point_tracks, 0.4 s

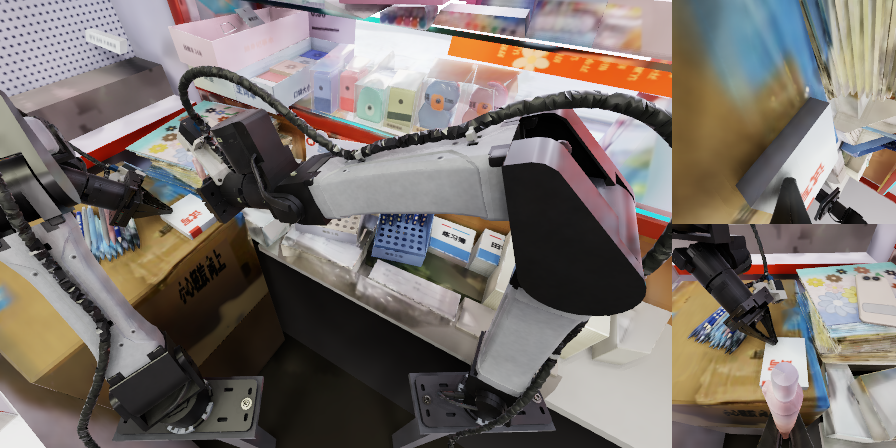R -220 -62 493, -78 -9 62, 53 -63 57, 8. L -371 -31 624, 62 24 74, 63 -72 -29, 0. Camera 605, 1 -67 -74
0: (250.1, 188.6, 0.418)
1: (202.8, 192.6, 0.485)
2: (215.3, 183.7, 0.501)
10: (98.3, 191.8, 0.535)
11: (168.5, 206.3, 0.621)
12: (164.4, 213.1, 0.627)

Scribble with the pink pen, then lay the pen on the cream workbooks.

0: (293.3, 162.0, 0.374)
1: (242.6, 166.6, 0.451)
2: (250.5, 158.0, 0.459)
10: (100.4, 196.5, 0.544)
11: (168.3, 213.4, 0.630)
12: (163.7, 219.9, 0.635)
